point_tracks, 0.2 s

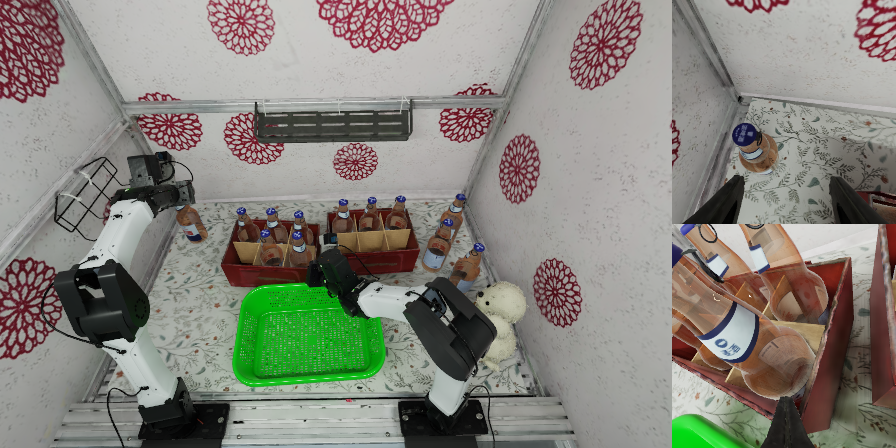R -70 118 875, -52 -22 83, 84 5 54, 0. L -461 -94 893, -11 -17 98, 99 -13 9, 63. Camera 865, -1 -67 -74
0: (333.1, 279.8, 0.776)
1: (309.1, 264.5, 0.869)
2: (315.1, 264.3, 0.880)
10: (163.2, 195.7, 0.775)
11: (195.8, 190.8, 0.896)
12: (166.9, 194.1, 0.889)

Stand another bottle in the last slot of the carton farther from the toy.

0: (333.8, 282.0, 0.781)
1: (310.6, 268.1, 0.877)
2: (316.7, 267.9, 0.888)
10: (159.6, 199.1, 0.786)
11: (191.4, 197.7, 0.910)
12: (162.4, 202.0, 0.899)
